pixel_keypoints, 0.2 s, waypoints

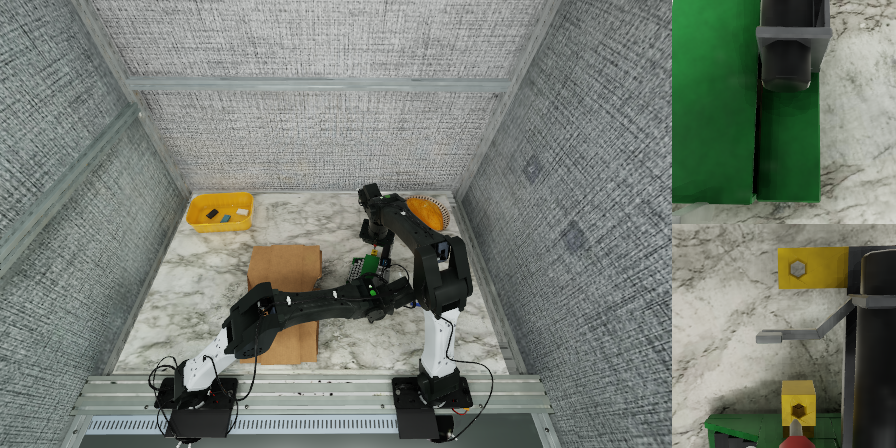R 132 59 938, 7 41 91, 96 23 -18, 15. L 125 206 851, 17 4 98, 96 22 -18, 32. Camera 873, 0 -63 -78

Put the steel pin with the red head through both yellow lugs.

R543504498539527493545529495 L540610511551602509532594510
